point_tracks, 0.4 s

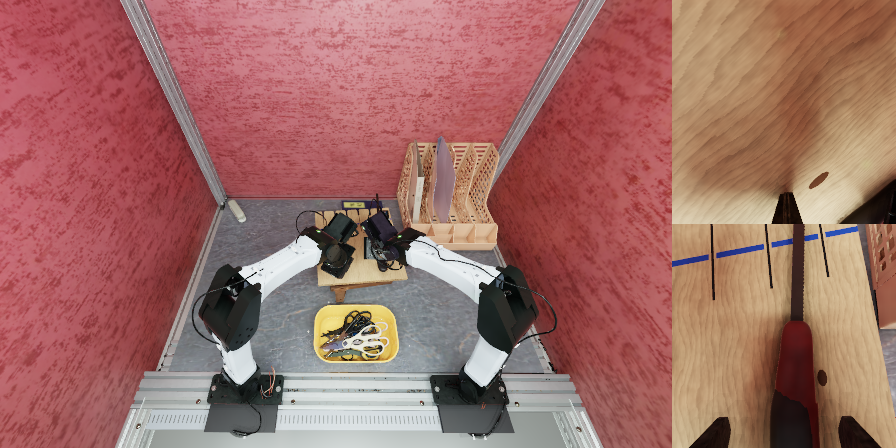R 142 78 889, 1 6 100, 100 1 -1, 61. L 32 131 862, 32 37 88, 49 -85 18, 0. Camera 885, 0 -63 -77
0: (385.8, 248.9, 0.769)
1: (367.1, 247.7, 0.889)
2: (391.9, 247.9, 0.888)
10: (333.9, 255.4, 0.757)
11: (347.6, 262.6, 0.864)
12: (344.6, 268.2, 0.860)

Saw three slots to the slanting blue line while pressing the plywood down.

0: (386.4, 250.0, 0.784)
1: (367.7, 249.5, 0.903)
2: (392.0, 249.5, 0.903)
10: (334.3, 256.9, 0.765)
11: (347.2, 264.9, 0.871)
12: (344.2, 270.4, 0.867)
